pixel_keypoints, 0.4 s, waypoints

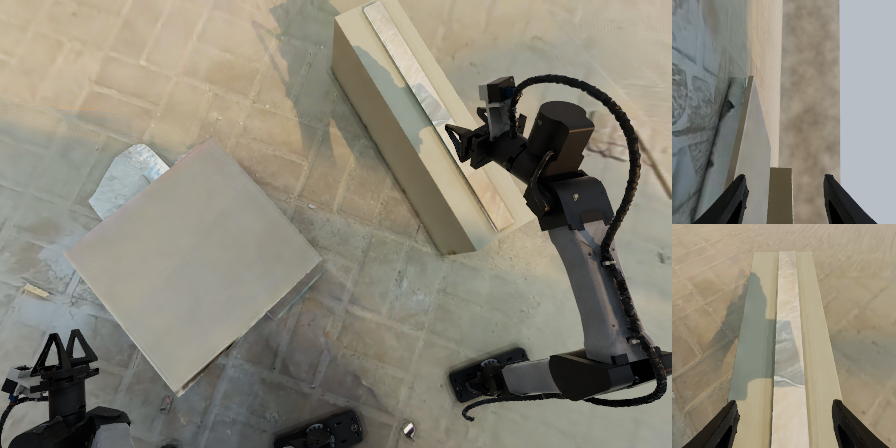R 244 -192 653, -43 -63 65, 88 -47 12, 69. L -543 227 698, -16 -97 16, 1 -16 -99, 54. Camera 890, 4 -16 -99

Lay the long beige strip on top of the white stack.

R676393504607363503648330504 L234763500216673495246665504
